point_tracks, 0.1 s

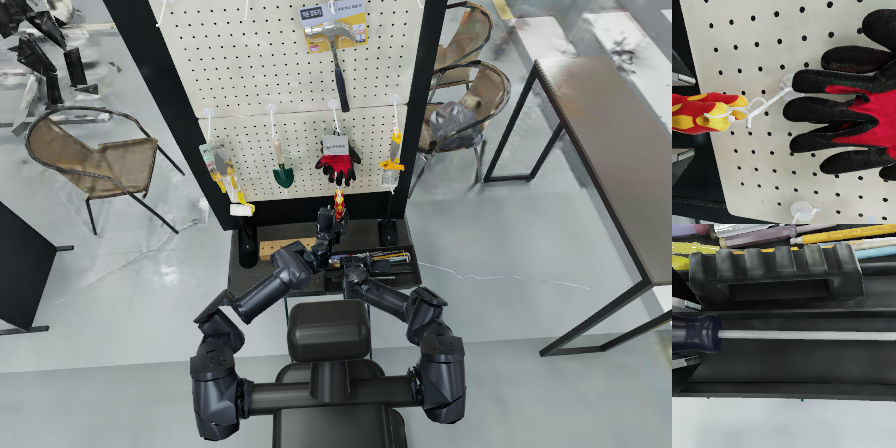R 65 208 1534, 1 36 93, 7 93 -36, 33. L 2 -41 1345, 23 -67 71, 97 19 -14, 48. Camera 1448, -3 -55 -84
0: (353.9, 270.7, 1.422)
1: (352.4, 271.9, 1.543)
2: (353.6, 285.6, 1.524)
10: (327.6, 236.6, 1.260)
11: (346.4, 213.7, 1.341)
12: (326.7, 209.9, 1.350)

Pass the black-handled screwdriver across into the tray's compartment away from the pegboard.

0: (354.0, 270.7, 1.422)
1: (352.3, 270.3, 1.546)
2: (353.7, 287.1, 1.522)
10: (328.0, 235.7, 1.263)
11: (346.8, 213.1, 1.343)
12: (326.9, 209.2, 1.353)
